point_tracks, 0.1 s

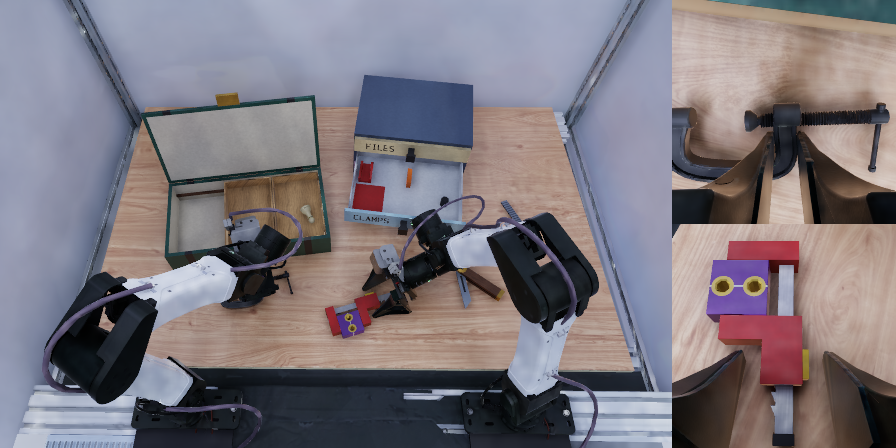R 77 157 1021, -87 45 20, -30 -81 51, 59. L -164 132 1032, -12 2 99, 96 -24 12, 16. Camera 974, -1 -52 -85
0: (424.7, 274.7, 0.996)
1: (379.2, 316.3, 1.001)
2: (366.5, 283.0, 1.041)
10: (256.2, 293.5, 0.913)
11: (266.8, 284.4, 1.034)
12: (249.8, 288.8, 1.030)

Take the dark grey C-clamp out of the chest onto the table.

0: (424.7, 274.6, 0.997)
1: (379.3, 316.4, 1.001)
2: (366.4, 283.0, 1.041)
10: (256.2, 295.1, 0.915)
11: (263.1, 287.2, 1.036)
12: (253.8, 289.6, 1.033)
